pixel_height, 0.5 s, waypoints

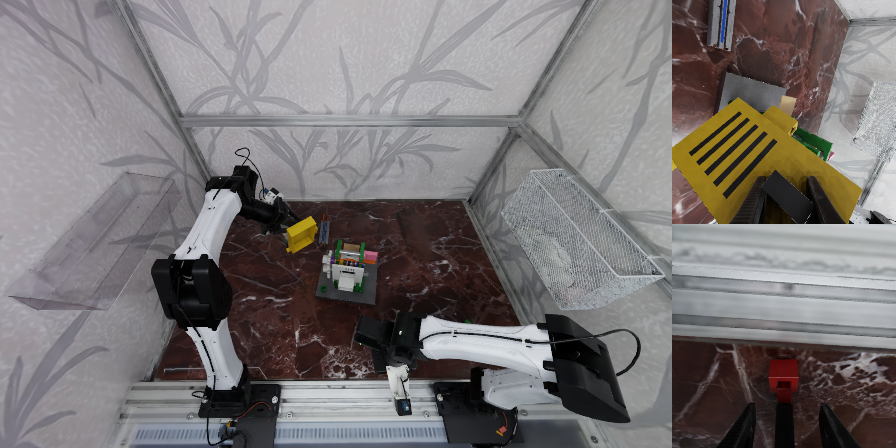R 143 743 127, 0 100 -5, -100 0 -7, 46. L -117 558 460, 75 64 13, 62 -76 19, 28. Camera 800, 0 77 64, 100 0 0

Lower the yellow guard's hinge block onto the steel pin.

R388364057500501500501 L307239201472504485490
